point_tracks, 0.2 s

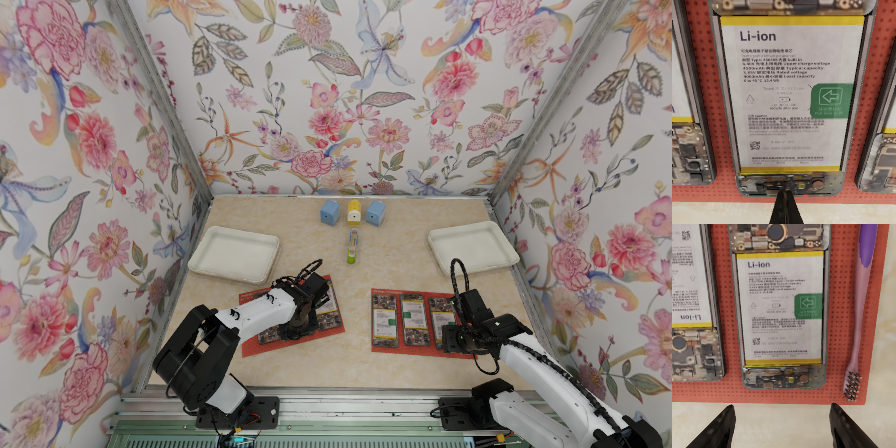R 326 322 841, 0 42 91, 100 5 -2, 57. L -103 311 886, -3 58 82, 96 -21 18, 0. Camera 913, 1 -63 -78
0: (472.6, 338.1, 0.732)
1: (440.8, 340.9, 0.842)
2: (468.9, 342.4, 0.840)
10: (297.1, 318.1, 0.788)
11: (303.6, 330.7, 0.888)
12: (296.8, 332.6, 0.884)

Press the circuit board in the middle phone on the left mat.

0: (472.6, 338.1, 0.732)
1: (440.9, 341.0, 0.842)
2: (468.9, 342.4, 0.840)
10: (296.7, 320.2, 0.797)
11: (303.3, 332.3, 0.897)
12: (296.5, 334.2, 0.893)
